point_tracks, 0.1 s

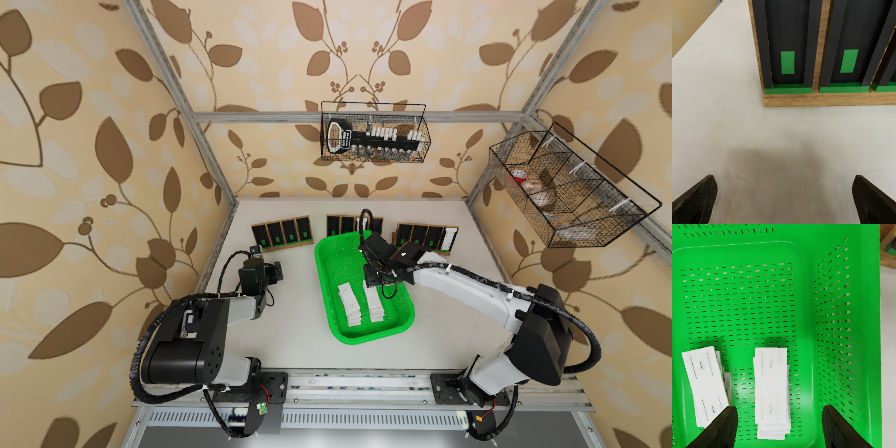R 134 167 727, -5 32 95, 99 -13 9, 59. L -270 159 840, -18 -26 95, 98 -16 14, 94. Camera 792, -1 -63 -77
0: (387.4, 271.5, 0.613)
1: (365.7, 277.7, 0.723)
2: (389.4, 274.0, 0.730)
10: (259.0, 283.2, 0.726)
11: (279.1, 263.8, 0.848)
12: (247.7, 269.6, 0.832)

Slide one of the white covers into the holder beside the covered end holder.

0: (386.2, 274.1, 0.619)
1: (365.4, 281.2, 0.728)
2: (388.6, 277.5, 0.735)
